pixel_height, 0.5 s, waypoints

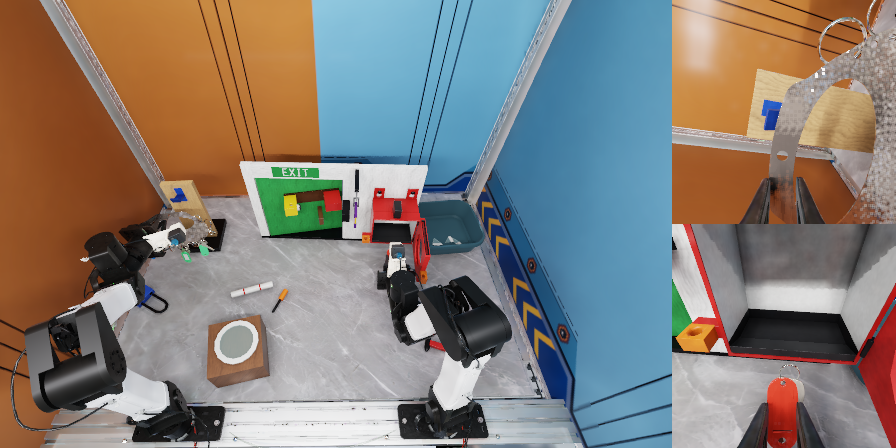R 153 791 524, -1 22 97, 100 -3 2, 21. L -484 654 561, 11 12 99, 23 96 -14, 19. Camera 888, -1 77 64, 100 1 0

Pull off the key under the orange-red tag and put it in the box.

R392245133521501504479 L156210257521511512488
